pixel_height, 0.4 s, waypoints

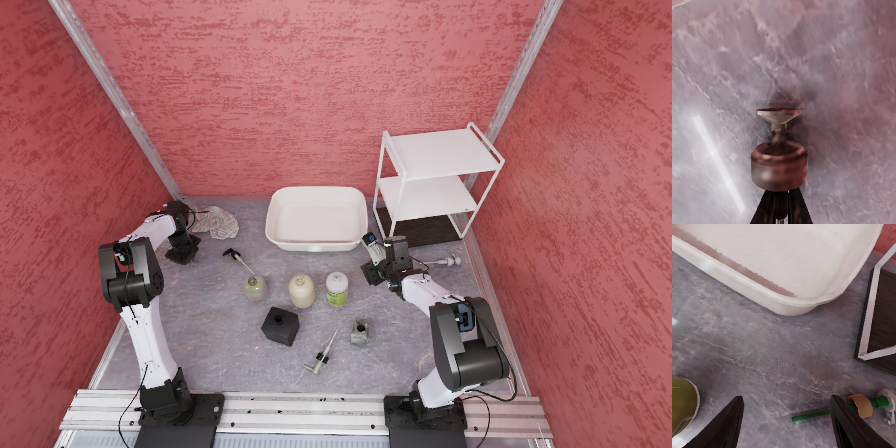R 110 806 503, -31 70 65, 84 -11 53, 65. L -517 874 561, -19 98 7, 32 -1 95, 9. Camera 898, 0 77 64, 100 0 0

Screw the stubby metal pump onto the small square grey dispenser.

R371265095497496500499 L188259032498500500494
